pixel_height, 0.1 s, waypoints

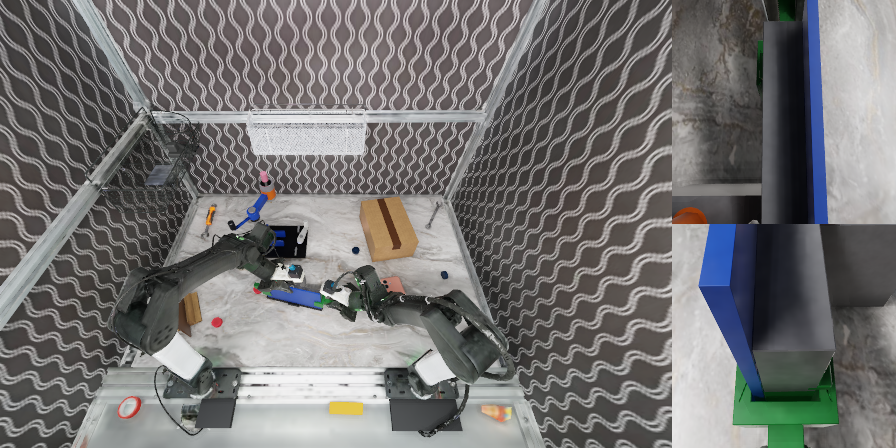R -14 832 326, -77 61 19, 24 0 97, 12. L -137 776 355, 60 79 -14, -23 0 -97, 22. Camera 883, 0 79 62, 100 -1 0

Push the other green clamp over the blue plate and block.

R328300067502499501488 L293290104498502499489
